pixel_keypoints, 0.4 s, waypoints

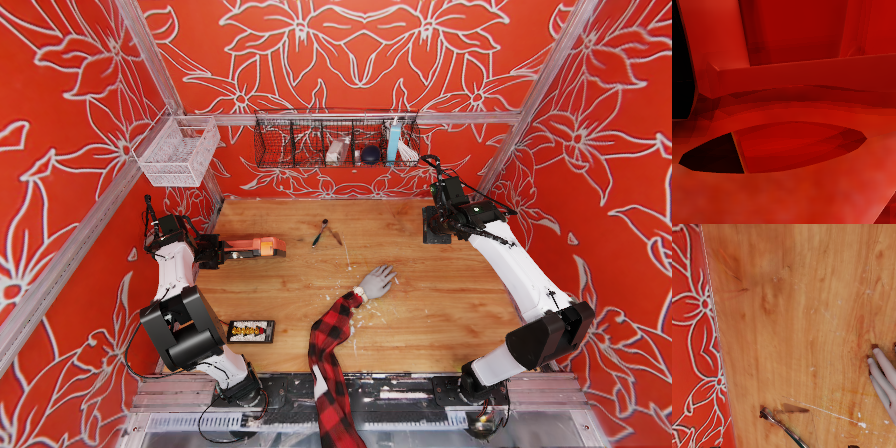R 270 10 807, -3 10 99, 0 100 -10, 56. L -341 84 865, 32 5 95, -2 -100 6, 17. Camera 882, 0 -64 -77

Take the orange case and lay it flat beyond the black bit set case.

R603516545589512543593552521 L366586490396563487397575493
